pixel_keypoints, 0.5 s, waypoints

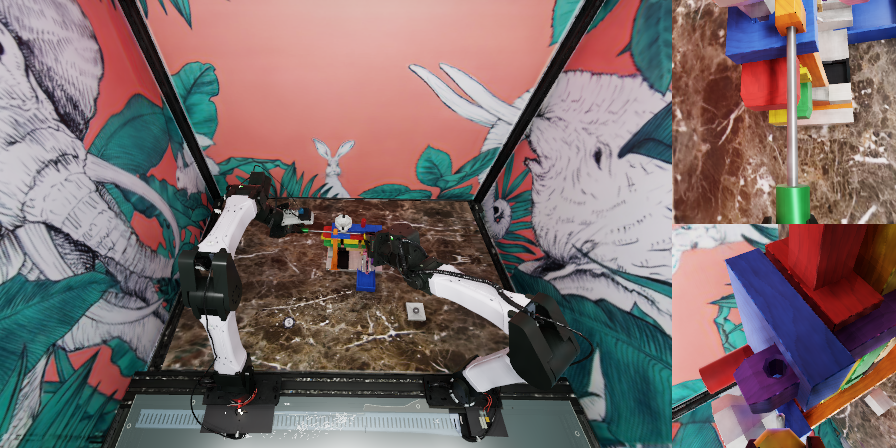R 99 42 840, -46 -32 83, -4 94 34, 21. L -116 17 870, 62 34 71, -6 92 -38, 15. Camera 874, 1 -64 -77

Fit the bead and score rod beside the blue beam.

R554540524531511523530524518 L435488499463512503464503496
